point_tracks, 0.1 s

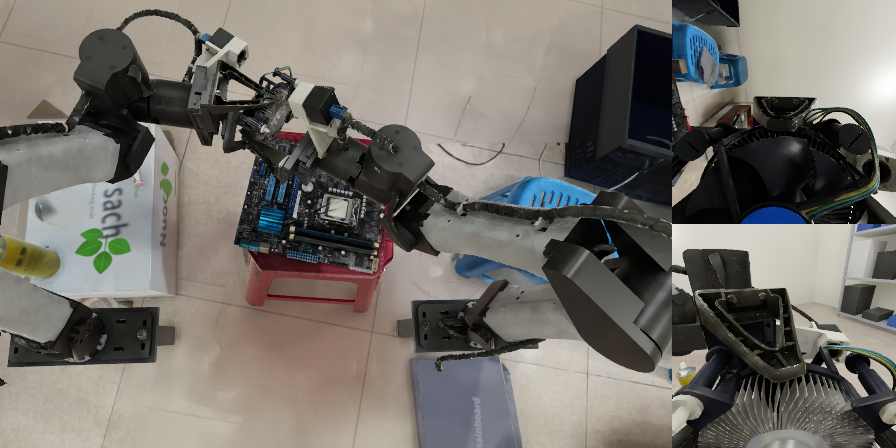R -87 -143 594, -86 -51 6, 50 -82 26, 88. L -90 -140 592, 99 12 8, 11 -25 -96, 93. Camera 1219, 10 -24 -97
0: (348.3, 160.9, 0.586)
1: (246.9, 147.4, 0.580)
2: (291.3, 85.0, 0.608)
10: (174.1, 104.2, 0.582)
11: (265.4, 94.3, 0.537)
12: (268.9, 136.1, 0.646)

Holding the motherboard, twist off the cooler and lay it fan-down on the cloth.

0: (351.0, 161.8, 0.585)
1: (252.9, 143.6, 0.581)
2: (290.6, 90.3, 0.605)
10: (170.1, 103.6, 0.582)
11: (261.1, 93.5, 0.537)
12: (265.3, 135.8, 0.646)
